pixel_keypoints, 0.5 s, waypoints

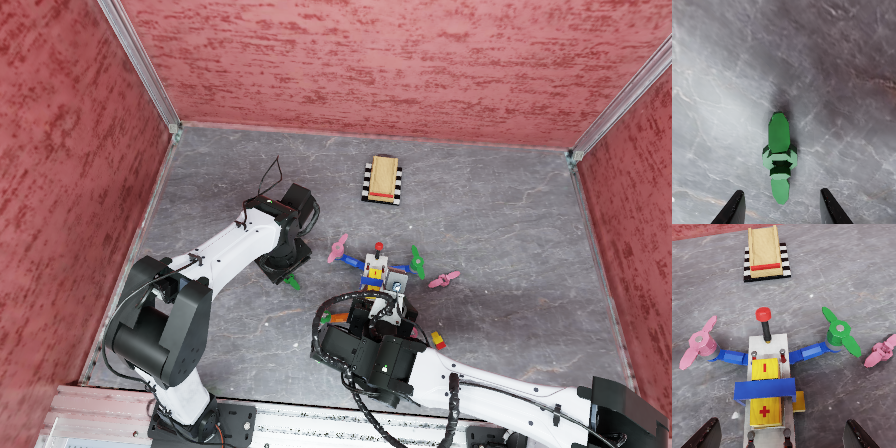R 91 137 702, 18 -48 86, 97 25 -6, 69. L -109 103 823, -2 46 89, 75 -58 32, 44. Camera 827, 1 -47 -88

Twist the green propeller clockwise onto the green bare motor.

R585647468555620497588661491 L445536500462557499441581501
